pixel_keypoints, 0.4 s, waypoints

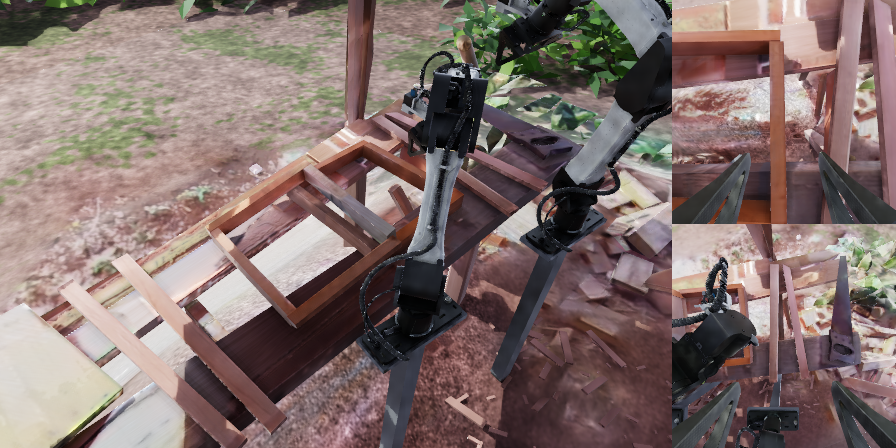R 397 -377 1114, -27 38 88, 80 -42 43, 94. L 215 -196 1268, -33 41 85, 74 -44 51, 71. Camera 814, 0 -72 -69

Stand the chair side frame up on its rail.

R712187500 L609345498594379496573396498
